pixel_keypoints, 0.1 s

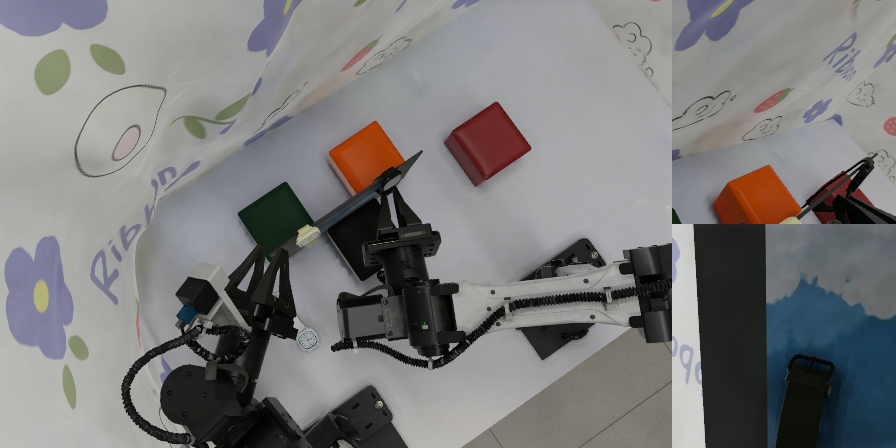R 76 -39 771, -15 -91 38, -99 15 -3, 13. L -81 40 662, 26 -93 27, 85 9 -52, 31. Camera 977, 0 -11 -99

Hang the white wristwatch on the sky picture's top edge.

R570578500563456500544462500 L404695500453553498417546502
